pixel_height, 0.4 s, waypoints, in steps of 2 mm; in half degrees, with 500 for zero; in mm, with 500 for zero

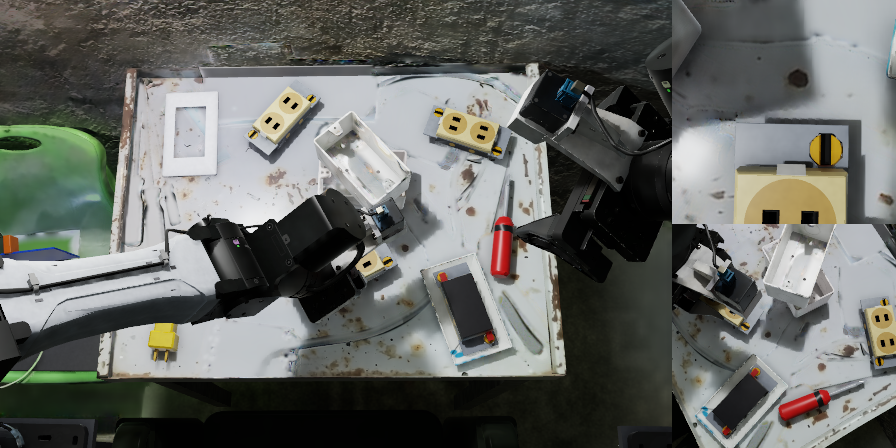R 164 569 219, -51 82 28, 48 0 87, 95. L -12 827 218, 44 87 23, 47 0 -88, 39. Camera 1504, -3 95 31, 100 3 0

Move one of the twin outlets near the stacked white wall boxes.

R555186468500500500500 L349265340500500500490
